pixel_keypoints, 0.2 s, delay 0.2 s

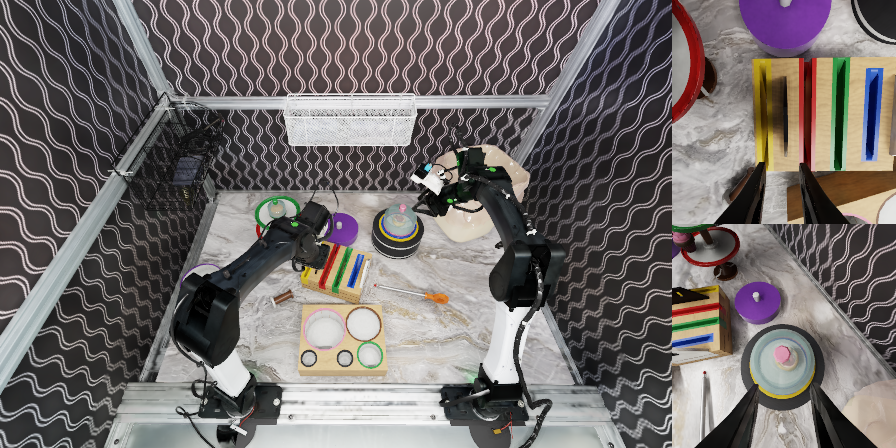R 250 -62 903, -60 17 78, 51 -67 54, 45. L -62 104 871, 11 34 93, 95 24 -20, 29. Camera 870, -1 -63 -77

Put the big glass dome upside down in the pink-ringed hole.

R612457517572483512581461517 L470537500488558499470549501
